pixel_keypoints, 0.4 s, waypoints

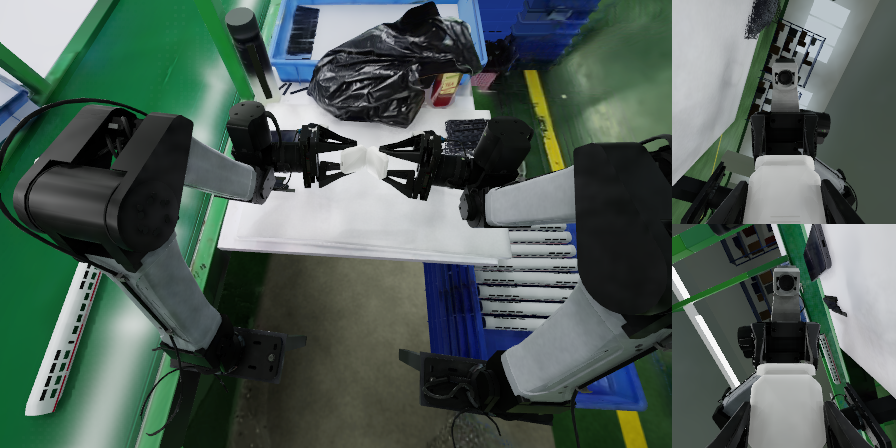R 89 -113 501, -97 -18 18, 1 68 73, 53. L 27 -127 515, 100 -1 0, 0 -68 -73, 53. Camera 549, -6 -37 -93

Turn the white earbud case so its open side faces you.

R615423502550378488545438511 L451402502515379507513422498
